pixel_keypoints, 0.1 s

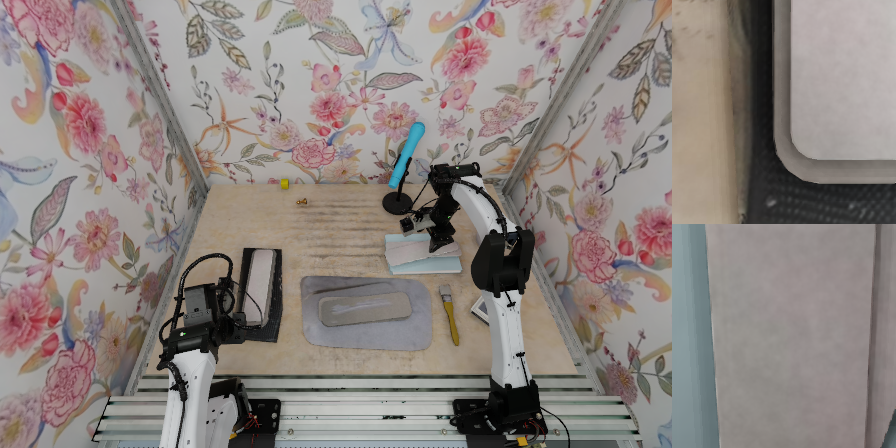R 274 46 961, -18 68 71, -26 -73 63, 78. L -257 250 794, 0 17 98, 100 -2 1, 39. Camera 863, -1 -64 -77

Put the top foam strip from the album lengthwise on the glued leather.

R604489520596550517581510521 L381660500408648500388649500
